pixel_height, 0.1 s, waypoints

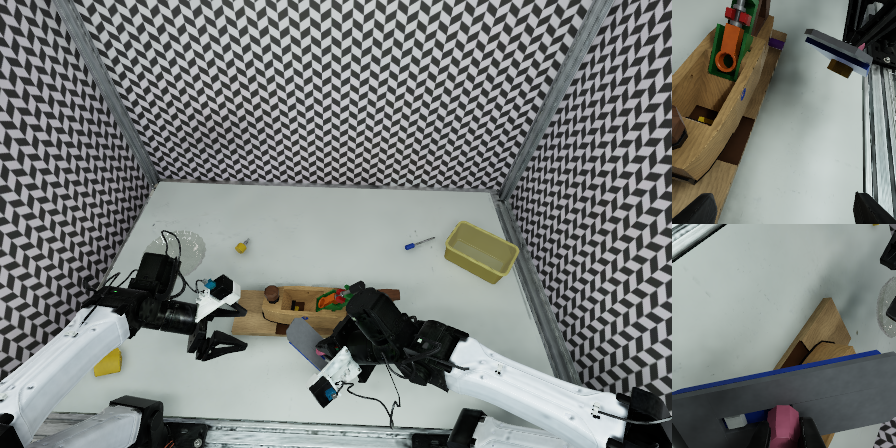R -13 672 254, -67 71 22, -53 -66 54, 16. L -184 673 298, 84 54 6, 20 -20 -96, 77. Camera 817, 1 76 65, 100 -1 0

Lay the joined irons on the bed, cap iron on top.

R318344176510486520484 L247321179510504489501
